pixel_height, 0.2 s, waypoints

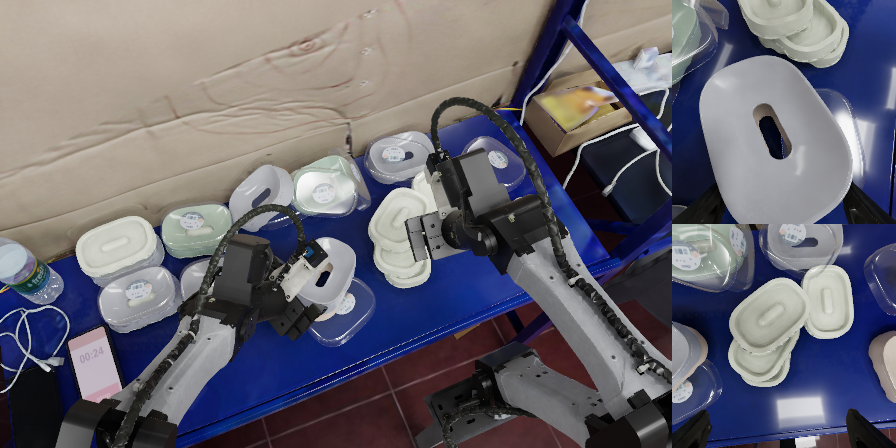R 164 751 378, -14 88 45, 96 0 29, 92. L -51 842 307, 51 76 41, 63 -1 -77, 82. Camera 922, 0 89 46, 100 0 0

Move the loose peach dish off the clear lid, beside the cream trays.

R440229172500499500501 L296278126506490499493
